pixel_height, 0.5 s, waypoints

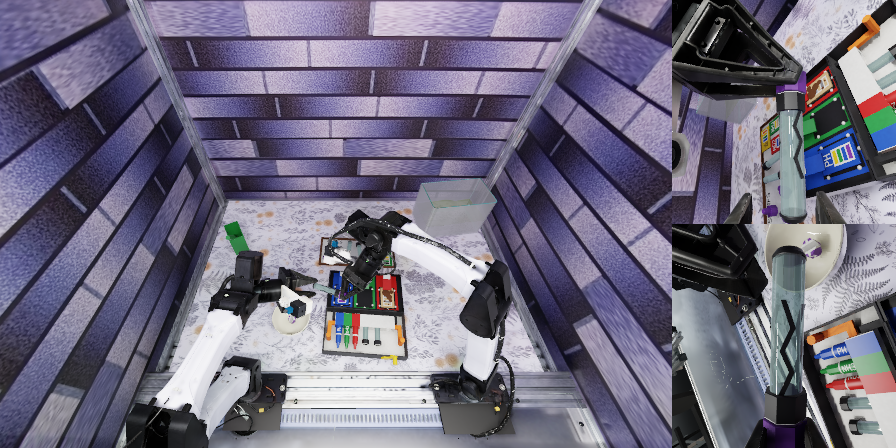R 27 681 329, -50 77 -40, 41 62 67, 21. L -65 680 348, 88 38 28, -15 79 -60, 38. Camera 886, 0 76 65, 100 0 0

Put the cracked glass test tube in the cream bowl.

R346294205500500500488 L312289204496502499501
